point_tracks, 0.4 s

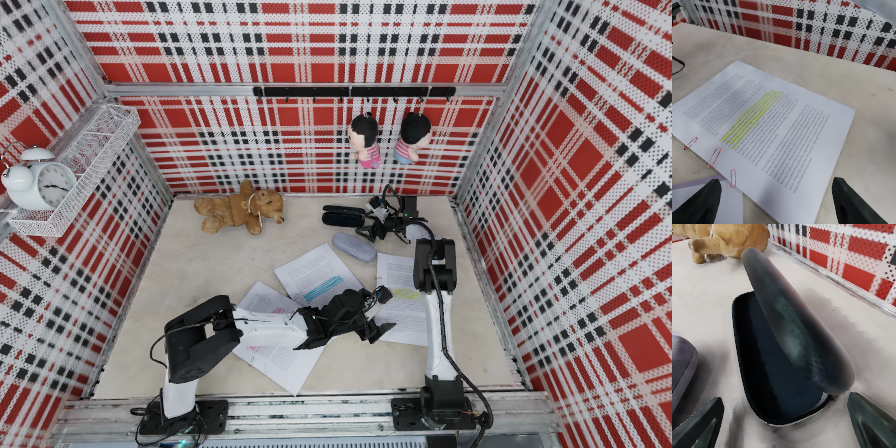R 104 -3 1142, -85 -3 52, 42 -64 64, 91. L 129 239 832, 79 2 61, 43 70 -57, 80. Camera 899, 1 -63 -78
0: (394.6, 224.3, 1.079)
1: (358.4, 232.9, 1.106)
2: (369.1, 214.0, 1.178)
10: (349.8, 319.6, 0.759)
11: (393.2, 328.4, 0.804)
12: (374.2, 296.4, 0.861)

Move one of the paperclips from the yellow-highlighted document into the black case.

0: (412.1, 216.2, 1.002)
1: (372.2, 222.4, 1.033)
2: (387.1, 214.3, 1.118)
10: (349.8, 319.6, 0.759)
11: (393.3, 328.4, 0.804)
12: (374.2, 296.3, 0.861)
